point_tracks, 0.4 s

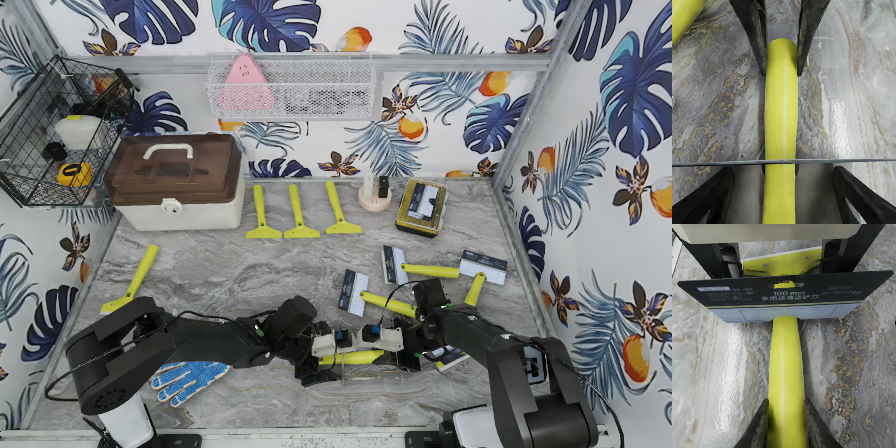R 91 292 864, -67 47 57, -1 -78 63, 27. L -4 302 869, 69 42 59, 5 78 -62, 78. Camera 883, 0 -63 -78
0: (420.2, 339.3, 0.795)
1: (378.1, 366.2, 0.849)
2: (376.4, 345.3, 0.878)
10: (293.6, 346.7, 0.798)
11: (335.1, 382.0, 0.839)
12: (333.0, 338.4, 0.899)

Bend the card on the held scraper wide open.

0: (417.1, 339.5, 0.796)
1: (373.8, 359.9, 0.857)
2: (373.2, 350.9, 0.869)
10: (290.8, 347.7, 0.805)
11: (332.4, 384.6, 0.840)
12: (331.9, 340.8, 0.902)
